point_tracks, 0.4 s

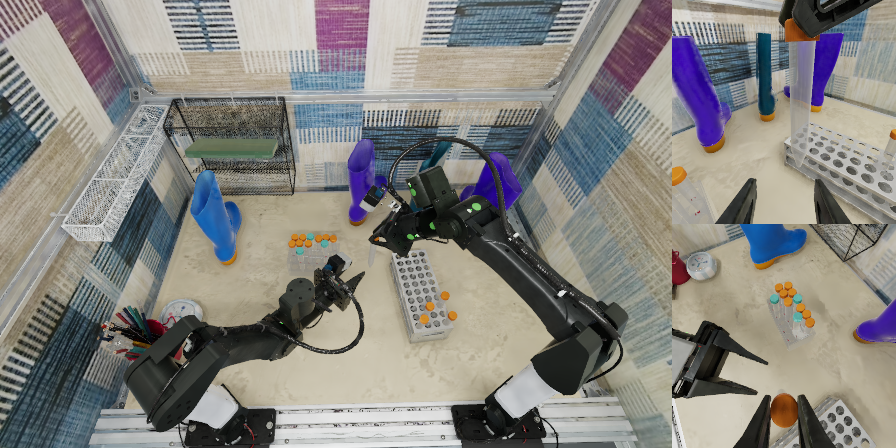R 91 28 749, -62 20 76, 47 -68 56, 20. L 45 113 811, 71 -50 50, 70 56 -44, 39. Camera 889, -1 -62 -78
0: (418.8, 226.1, 0.657)
1: (372.6, 242.6, 0.738)
2: (379.6, 230.3, 0.760)
10: (318.4, 299.8, 0.751)
11: (363.1, 277.4, 0.798)
12: (345.6, 262.5, 0.824)

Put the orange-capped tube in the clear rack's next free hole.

0: (414.5, 224.5, 0.661)
1: (369.5, 239.0, 0.744)
2: (375.8, 228.8, 0.763)
10: (329.5, 288.1, 0.757)
11: (373.0, 264.2, 0.801)
12: (354.4, 250.1, 0.827)
